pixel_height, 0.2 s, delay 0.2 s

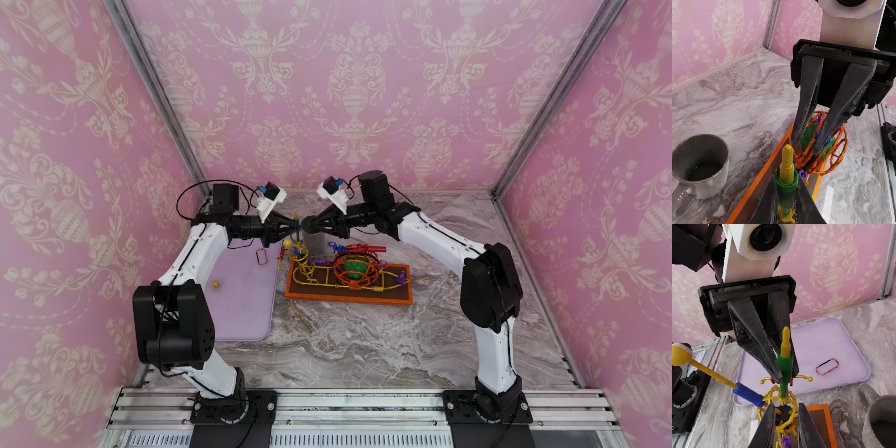R -56 622 499, -96 29 -1, 8 29 95, 17. L -112 629 497, 89 35 29, 39 -30 -87, 12. Camera 882, 0 78 63, 100 0 0

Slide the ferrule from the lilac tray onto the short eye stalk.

R315224260500500500499 L294228249503500500488
